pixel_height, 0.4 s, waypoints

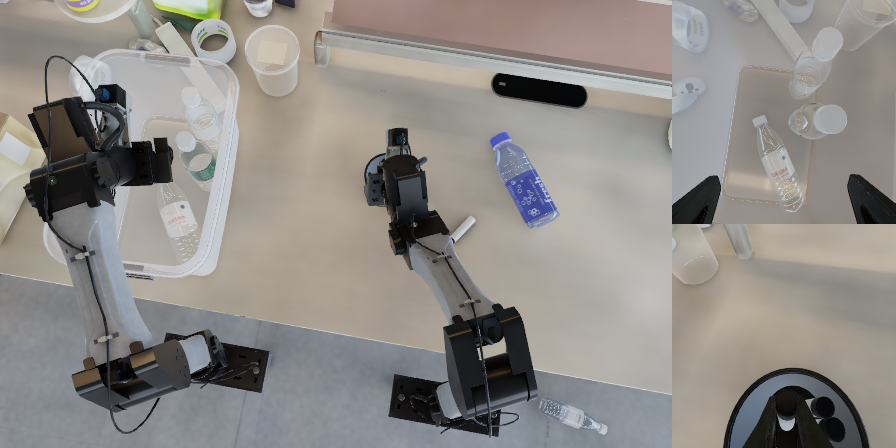R 97 961 353, -13 66 74, 99 9 10, 14. L -318 799 313, 5 86 51, 100 -6 2, 92. Camera 1064, 0 97 24, 100 0 0

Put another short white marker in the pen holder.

R387166102505505499486 L141155265500500500501
